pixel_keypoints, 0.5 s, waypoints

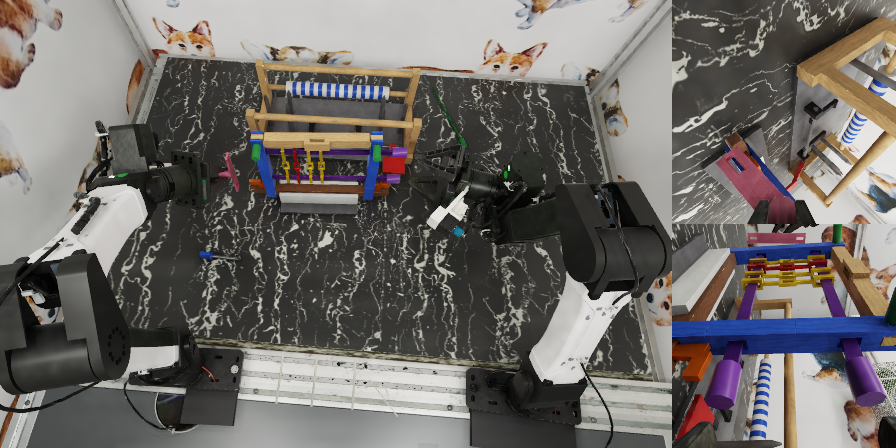R 159 -103 777, -96 -26 11, 1 -41 -91, 84. L -225 -99 788, 49 -24 83, 3 -95 -30, 14. Camera 801, 1 -40 -92

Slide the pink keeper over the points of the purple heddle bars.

R643444500577442503587397496 L336431484388405485389421481
